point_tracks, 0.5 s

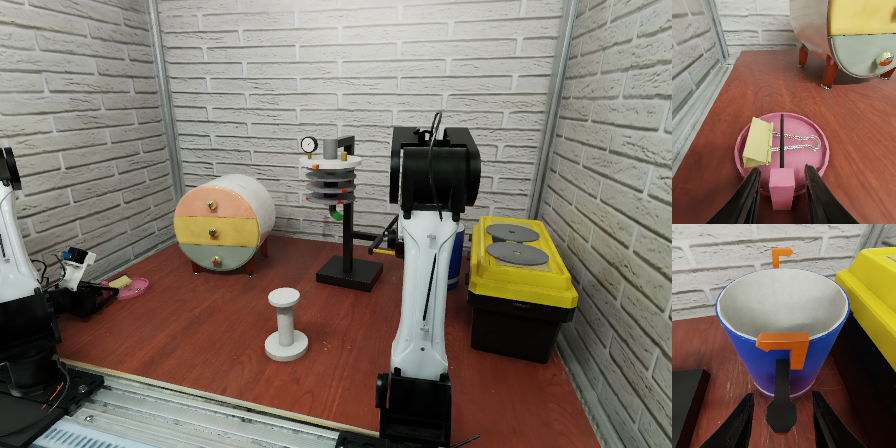R 219 62 859, 42 14 90, 89 15 -44, 45. L -555 162 880, 39 -6 92, 92 11 -38, 35. Camera 462, 0 -95 -32
0: (417.5, 245.7, 0.752)
1: (415.2, 247.6, 0.873)
2: (442.5, 252.5, 0.845)
10: (52.6, 303.6, 0.769)
11: (115.2, 292.9, 0.869)
12: (99.7, 288.7, 0.890)

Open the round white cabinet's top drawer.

0: (417.5, 245.8, 0.752)
1: (415.2, 247.7, 0.873)
2: (442.5, 252.7, 0.845)
10: (35.4, 299.2, 0.731)
11: (103.2, 289.7, 0.830)
12: (87.2, 287.1, 0.852)
